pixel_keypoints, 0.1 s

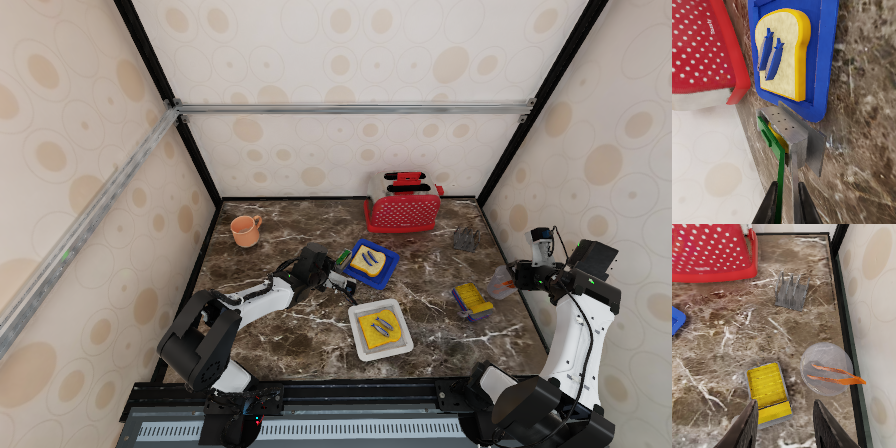R 479 115 736, 0 -9 100, 100 1 0, 38. L -11 134 888, 42 -8 90, -33 91 24, 14. Camera 879, 0 -64 -77

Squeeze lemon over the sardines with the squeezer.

R715585500667565500692565500 L459571515476552513476542512
